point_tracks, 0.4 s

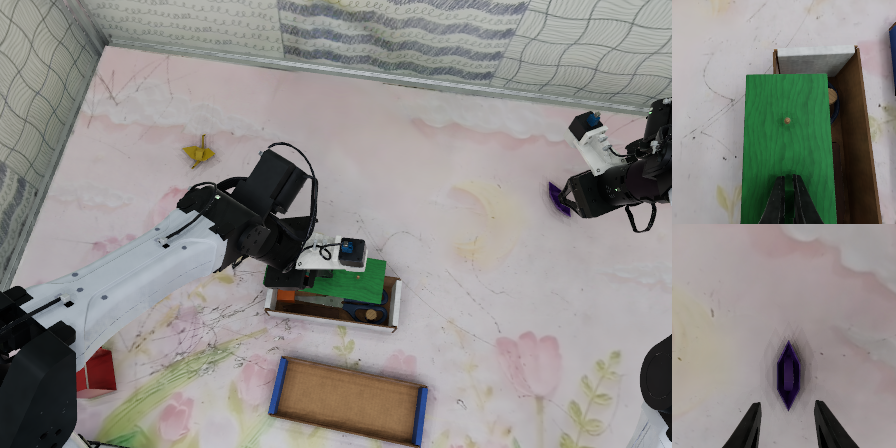R 397 -51 776, -14 5 99, 93 -34 15, 39. L -17 70 714, 56 37 74, -16 93 -34, 7. Camera 767, 1 -35 -94
0: (632.0, 183.1, 0.657)
1: (561.2, 198.9, 0.772)
2: (591.6, 186.9, 0.780)
10: (272.9, 243.2, 0.625)
11: (323.2, 278.6, 0.710)
12: (326.3, 261.6, 0.719)

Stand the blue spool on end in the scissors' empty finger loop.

0: (632.6, 182.7, 0.656)
1: (561.4, 197.8, 0.770)
2: (592.6, 185.9, 0.779)
10: (266.5, 269.1, 0.593)
11: (323.7, 295.6, 0.679)
12: (325.9, 280.3, 0.686)
